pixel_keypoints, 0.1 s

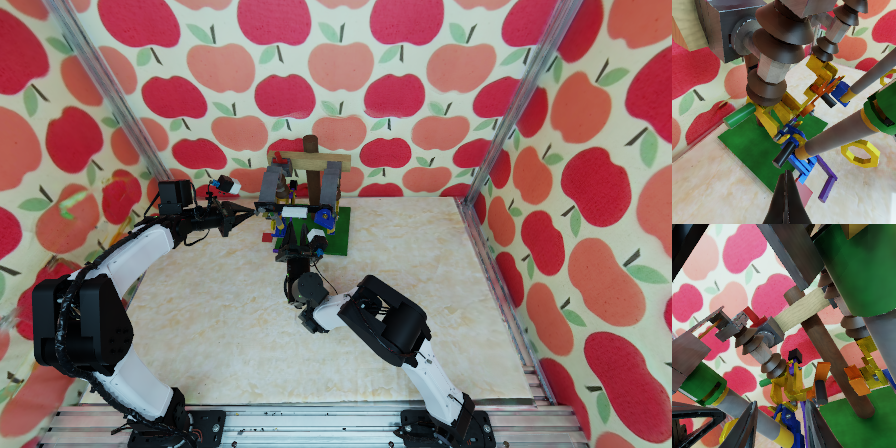R -101 11 736, -8 -92 37, 81 16 56, 36. L -238 -32 773, 78 -16 61, 56 61 -56, 0. Camera 798, 0 -65 -76

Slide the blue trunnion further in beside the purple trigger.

R461587452447514461470519462 L373497498419494513415489513
